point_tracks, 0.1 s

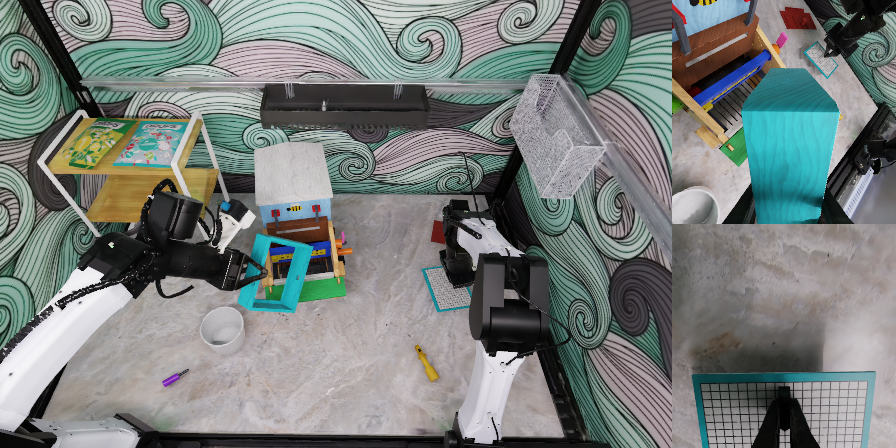R 309 146 957, 25 59 77, 16 76 -64, 8. L -150 85 712, 67 20 71, 69 18 -70, 39. Camera 885, 0 -65 -76
0: (459.7, 257.1, 0.865)
1: (457.7, 277.7, 0.965)
2: (461.7, 287.1, 0.948)
10: (195.0, 261.2, 0.627)
11: (264.1, 274.1, 0.692)
12: (247.1, 265.6, 0.733)

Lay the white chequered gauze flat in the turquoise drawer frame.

0: (459.7, 257.1, 0.865)
1: (458.4, 278.9, 0.963)
2: (461.3, 285.7, 0.950)
10: (196.4, 261.3, 0.628)
11: (259.4, 270.9, 0.707)
12: (253.6, 268.0, 0.721)
